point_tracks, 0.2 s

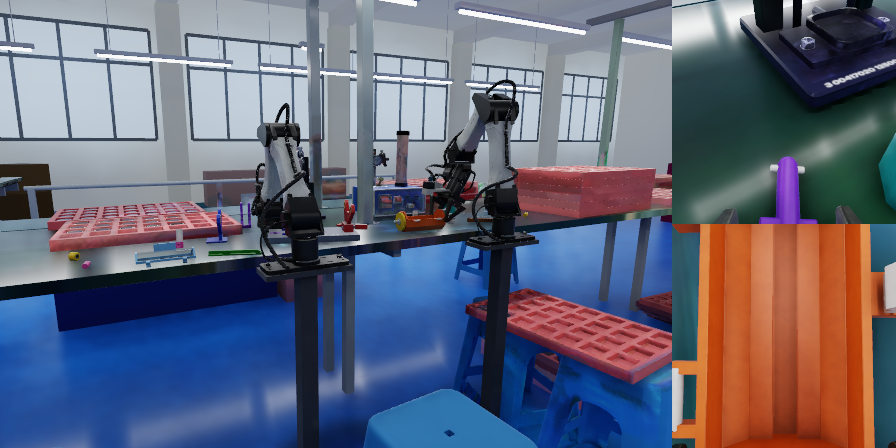R 363 -25 1477, -46 89 0, -34 -18 92, 87. L -208 -7 1503, 6 15 99, 100 1 -6, 43. Camera 288, 0 -98 -18
0: (455.3, 186.4, 1.477)
1: (448.4, 219.3, 1.428)
2: (431.2, 214.4, 1.527)
10: (270.5, 216.4, 1.384)
11: (286.5, 222.0, 1.501)
12: (268.9, 221.9, 1.505)

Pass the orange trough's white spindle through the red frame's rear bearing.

0: (454.8, 186.8, 1.478)
1: (447.9, 219.5, 1.427)
2: (430.6, 214.8, 1.527)
10: (270.5, 216.4, 1.384)
11: (286.6, 222.1, 1.501)
12: (268.7, 221.9, 1.505)
